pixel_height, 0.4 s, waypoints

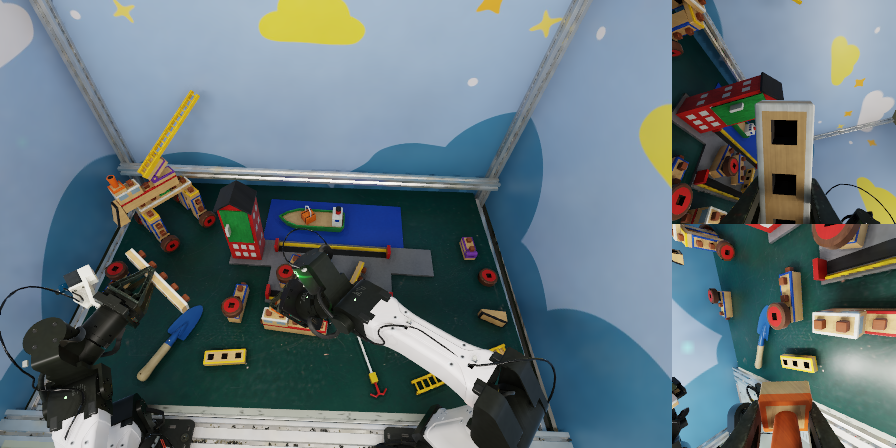R -93 710 340, -66 70 27, 70 70 -12, 30. L -344 626 363, 42 -4 91, 22 -96 -15, 31. Camera 901, 3 78 62, 100 -3 0

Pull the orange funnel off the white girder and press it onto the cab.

R277305171498500469470 L126275247500478499469
